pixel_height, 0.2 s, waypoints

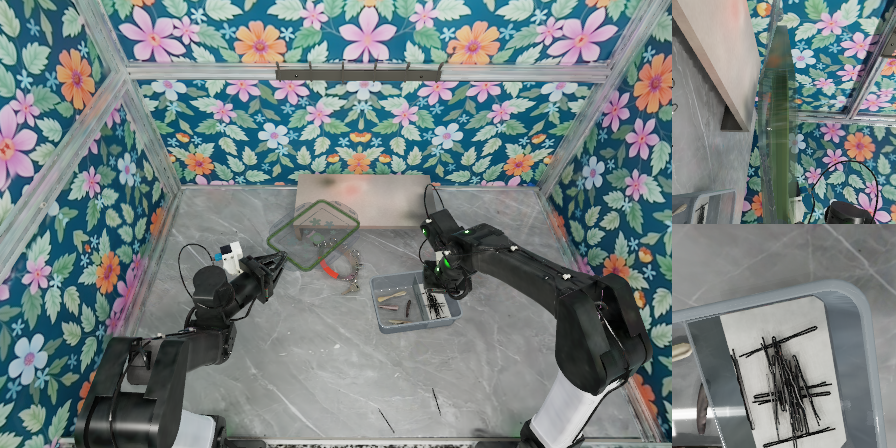R 240 797 454, 2 98 20, 100 0 -7, 13. L -115 703 475, 64 10 77, 6 -99 9, 11. Camera 886, 0 78 63, 100 0 0

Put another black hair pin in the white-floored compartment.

R445301126495495500519 L282258183500500500489
